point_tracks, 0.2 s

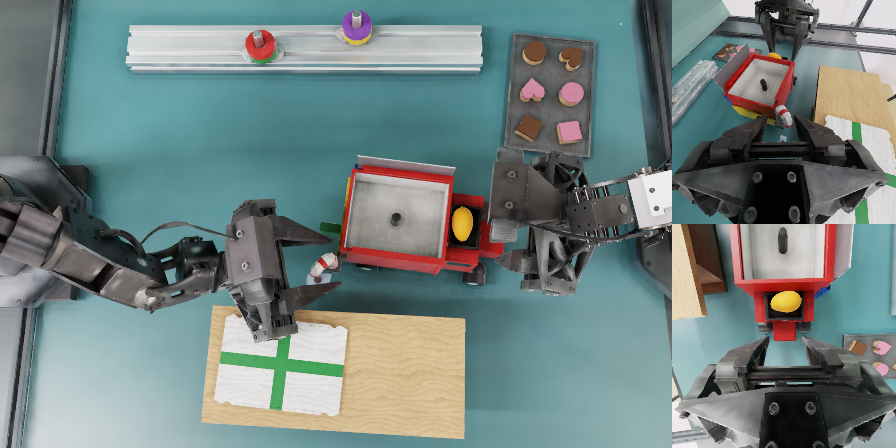R 205 14 732, -36 15 92, 14 -97 22, 56. L -9 45 702, 87 -6 49, 20 95 -23, 45. Camera 796, -4 -23 -97
0: (577.0, 219.9, 0.621)
1: (502.1, 266.4, 0.724)
2: (507.3, 205.3, 0.740)
10: (229.2, 273.2, 0.643)
11: (333.3, 290.4, 0.694)
12: (322.5, 236.1, 0.709)

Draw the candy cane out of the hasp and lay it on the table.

0: (577.0, 219.7, 0.622)
1: (502.1, 266.4, 0.724)
2: (507.2, 205.2, 0.740)
10: (218.7, 265.5, 0.629)
11: (324.5, 293.7, 0.679)
12: (317.9, 233.1, 0.695)
